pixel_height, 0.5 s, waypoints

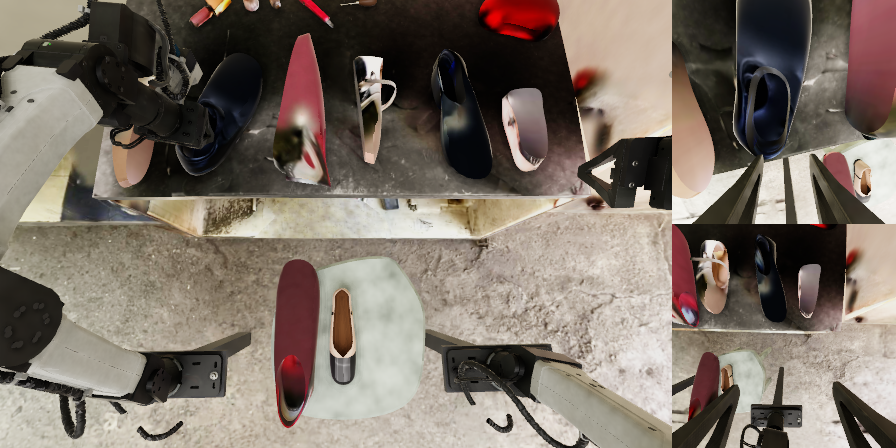R 347 334 146, -4 90 42, 100 2 5, 94. L -253 516 294, 10 96 25, 98 -5 -20, 47. Camera 638, 1 97 23, 100 -1 0

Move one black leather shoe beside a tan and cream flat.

L205129113506501496499
